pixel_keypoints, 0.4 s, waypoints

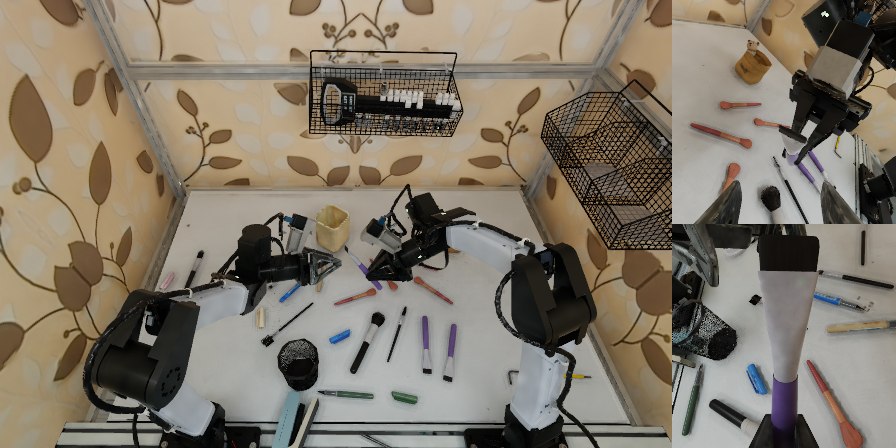R 82 117 848, -81 49 33, 8 -46 88, 13. L -9 83 823, 93 -9 35, 36 13 -92, 51. Camera 857, -1 -66 -75

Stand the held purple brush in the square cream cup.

R580536497534575499533568486 L446562495504558493494546487
